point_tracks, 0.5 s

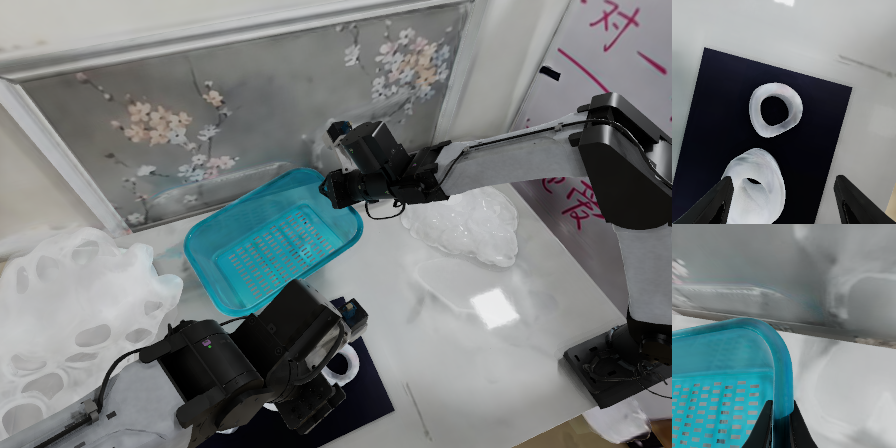R -20 -72 754, -62 -1 78, 75 -28 60, 12. L -30 206 520, 30 36 88, 60 65 -47, 73. Camera 655, 0 -58 -82
0: (367.6, 183.7, 0.660)
1: (319.9, 189.9, 0.744)
2: (332.3, 186.3, 0.764)
10: (275.9, 373.2, 0.414)
11: (334.7, 403.1, 0.498)
12: (295.7, 347.1, 0.541)

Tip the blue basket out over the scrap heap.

0: (367.0, 186.8, 0.670)
1: (320.1, 192.2, 0.754)
2: (330.6, 189.5, 0.771)
10: (307.8, 356.4, 0.470)
11: (357.1, 384.7, 0.554)
12: (319.9, 335.0, 0.598)
